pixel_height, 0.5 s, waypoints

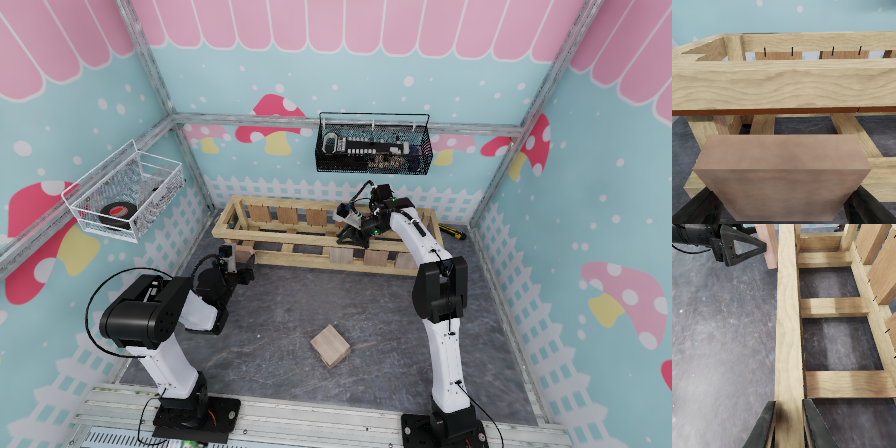R 22 645 562, -81 58 6, 8 1 100, 19. L -305 712 540, 10 13 99, 99 0 -10, 77. Camera 824, 1 72 70, 100 -1 0

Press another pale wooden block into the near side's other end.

R340239179500500500481 L240255120502500501459
